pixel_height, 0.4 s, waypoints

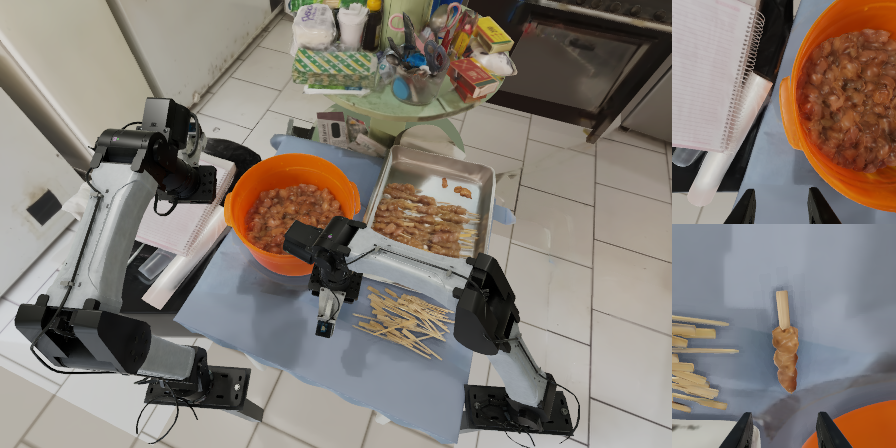R 4 771 299, 0 100 1, -97 0 23, 41. L -262 592 443, 2 92 39, 100 -1 -3, 34. Camera 853, 1 85 53, 100 -1 0

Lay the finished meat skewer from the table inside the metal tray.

R333298065500494499501 L178196290506503503499
